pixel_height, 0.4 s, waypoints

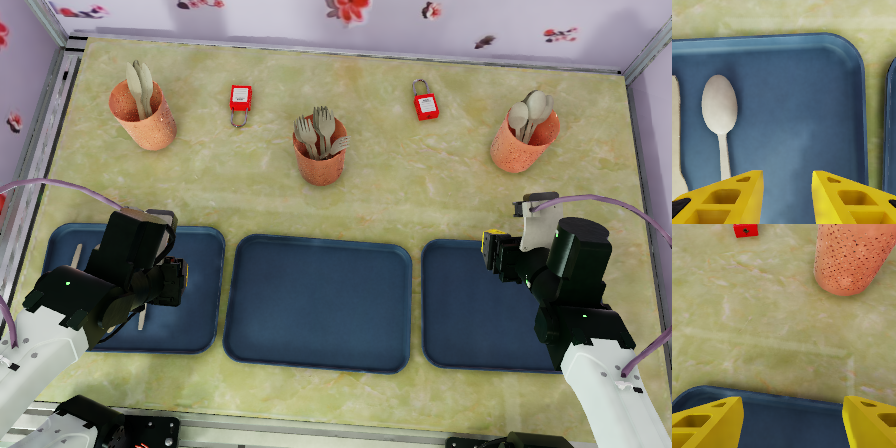R 285 763 262, -6 68 73, 100 0 9, 52. L -254 784 207, 3 92 40, 100 0 -8, 25. Camera 879, 1 94 34, 100 -1 0

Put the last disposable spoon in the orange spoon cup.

R513234116500500500501 L145296073484502501499
